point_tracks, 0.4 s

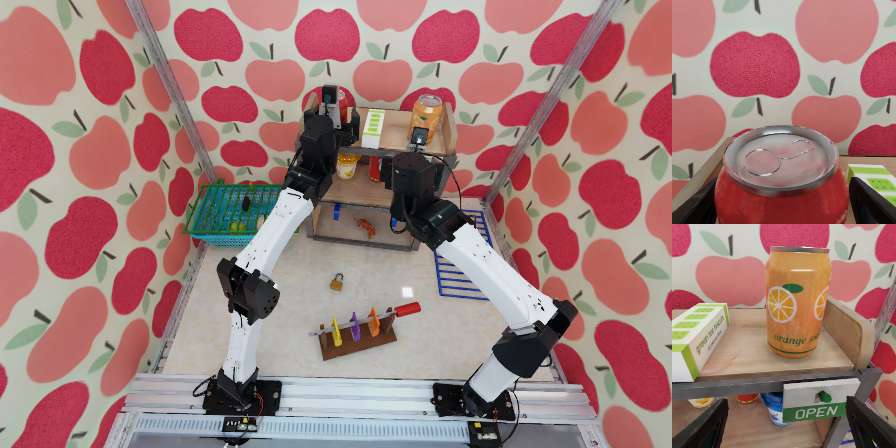R 183 -154 658, 27 -68 68, 96 18 -20, 88. L -1 -287 694, 15 -86 48, 99 12 -9, 88. Camera 867, 0 -62 -78
0: (408.1, 189.4, 0.576)
1: (389.9, 156.6, 0.669)
2: (435.7, 162.7, 0.648)
10: (328.0, 144.7, 0.636)
11: (356.9, 111.9, 0.689)
12: (314.6, 108.4, 0.699)

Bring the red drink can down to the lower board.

0: (414.0, 181.2, 0.565)
1: (395.4, 142.8, 0.645)
2: (442.7, 150.1, 0.627)
